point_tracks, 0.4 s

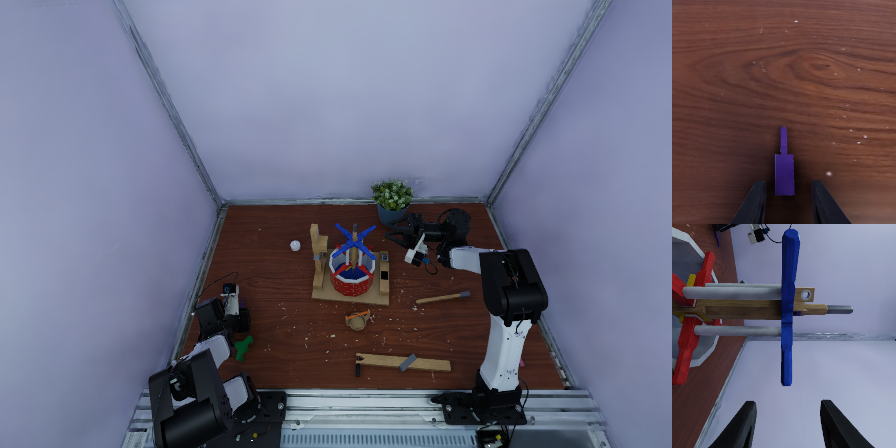R 162 19 853, -100 -4 6, -2 -63 -77, 48. L -307 282 912, -2 -7 100, 100 -7 1, 35. Camera 895, -3 -64 -77
0: (430.4, 232.1, 0.846)
1: (388.4, 237.2, 0.880)
2: (391.3, 223.2, 0.827)
10: (226.9, 328.0, 0.792)
11: (249.0, 311.2, 0.912)
12: (232.0, 312.5, 0.912)

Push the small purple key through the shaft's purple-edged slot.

0: (430.4, 232.1, 0.846)
1: (388.4, 237.3, 0.880)
2: (391.3, 223.1, 0.826)
10: (227.7, 326.9, 0.802)
11: (248.9, 309.5, 0.922)
12: (232.2, 310.9, 0.921)
